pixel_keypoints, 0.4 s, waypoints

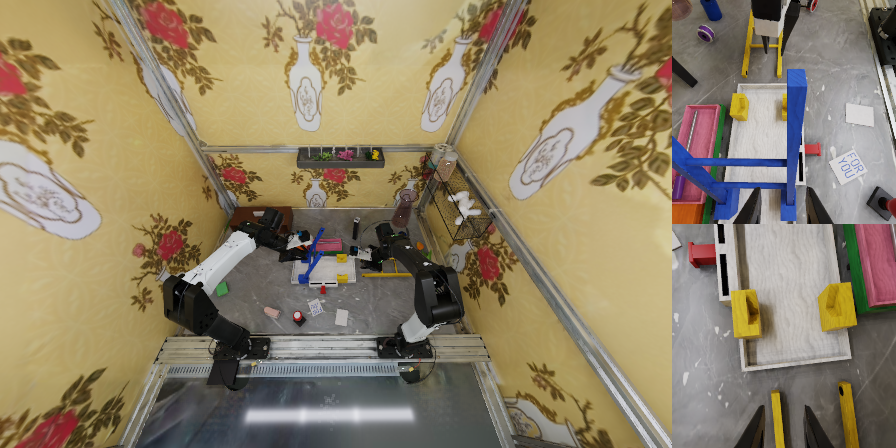R 119 177 880, -49 47 74, 11 -80 58, 27. L -123 119 775, 72 43 54, 2 77 -64, 29. Camera 893, -1 -65 -76

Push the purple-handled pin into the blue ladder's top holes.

R547546511536571518535560511 L443515564467542553468524560
